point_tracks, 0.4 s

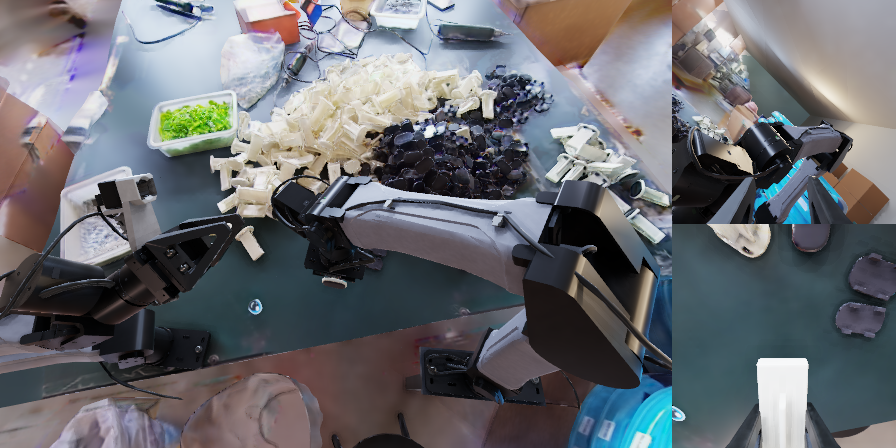R 3 88 588, 1 41 91, 98 18 -9, 30. L -129 4 349, 84 -51 -18, -3 29 -96, 39. Camera 628, -5 -49 -87
0: (337.1, 248.5, 0.478)
1: (325.2, 266.2, 0.590)
2: (349.9, 271.3, 0.585)
10: (150.7, 276.5, 0.370)
11: (215.3, 235.4, 0.321)
12: (234.5, 220.2, 0.377)

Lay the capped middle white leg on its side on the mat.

0: (331.6, 259.1, 0.503)
1: (322.9, 277.4, 0.612)
2: (341.6, 275.6, 0.614)
10: (134.3, 278.0, 0.358)
11: (203.9, 240.7, 0.312)
12: (223.8, 222.9, 0.368)
